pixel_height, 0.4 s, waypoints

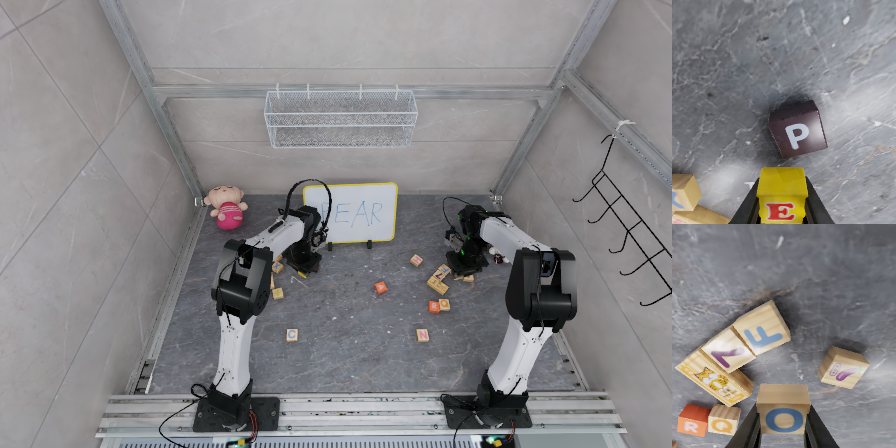R 381 835 483, 0 100 -3, 98 0 19, 29. L -94 856 505, -1 100 -2, 84 0 -54, 28. Camera 884, 1 77 63, 100 -1 0

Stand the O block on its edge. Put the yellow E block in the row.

R459273063501500501471 L302266060501500500472
